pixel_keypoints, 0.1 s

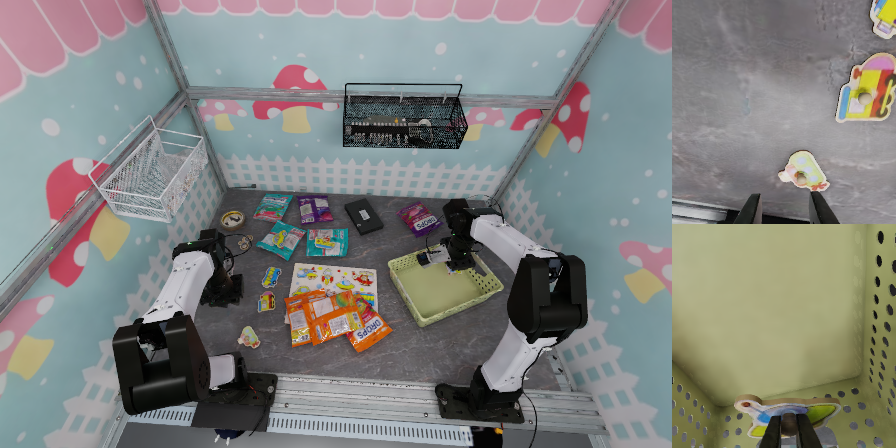R 362 127 860, 15 56 81, -12 -81 58, 11. L -291 219 766, -1 64 76, 98 -15 13, 28. Camera 833, 1 -64 -77

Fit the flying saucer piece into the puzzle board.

R605520461594554474594544466 L383586500404615499389619501
